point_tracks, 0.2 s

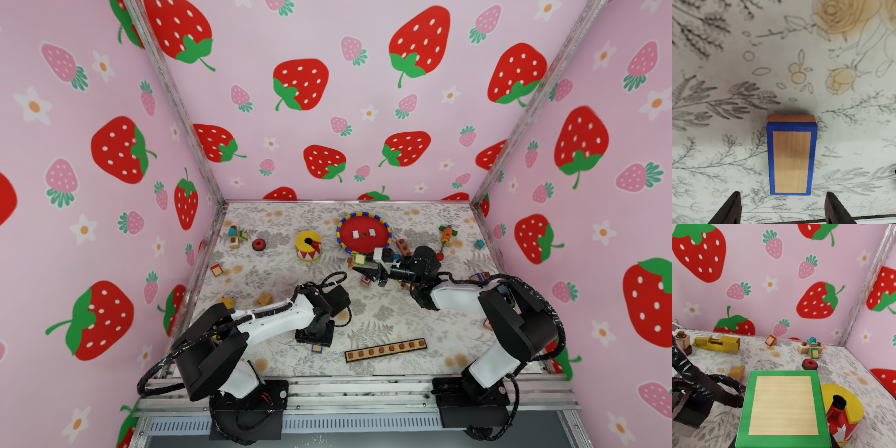R 62 112 793, -98 -16 10, 19 -88 43, 31. L -60 346 820, -3 65 76, 99 13 -7, 49. Camera 904, 2 -63 -78
0: (398.7, 270.1, 0.782)
1: (355.8, 271.1, 0.782)
2: (358.5, 254.5, 0.804)
10: (314.8, 324.9, 0.728)
11: (327.2, 341.2, 0.817)
12: (304.6, 337.6, 0.822)

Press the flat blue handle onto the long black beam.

0: (398.7, 270.0, 0.782)
1: (356.6, 265.9, 0.789)
2: (357.7, 259.4, 0.798)
10: (316.9, 325.3, 0.743)
11: (329.4, 340.9, 0.833)
12: (306.9, 337.6, 0.838)
